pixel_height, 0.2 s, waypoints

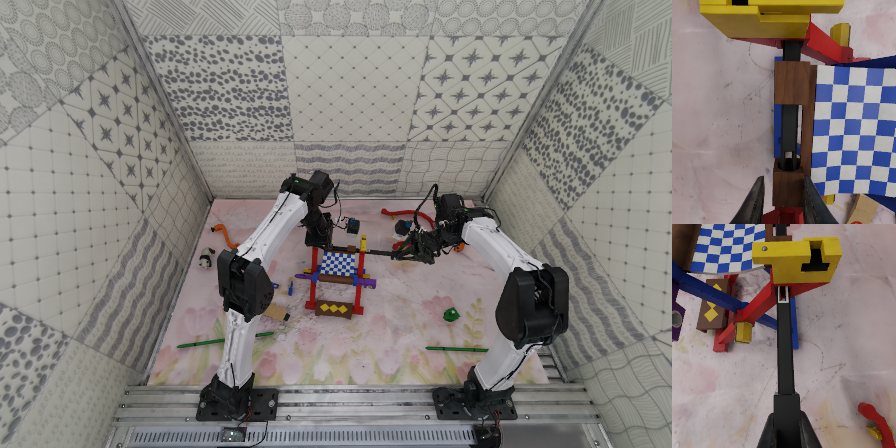R 195 717 475, -71 71 7, 11 0 99, 16. L -22 701 501, 29 96 3, -9 5 -99, 28. Camera 881, 0 77 64, 100 0 0

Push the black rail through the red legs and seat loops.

R398254165501500499484 L327245179499500501499
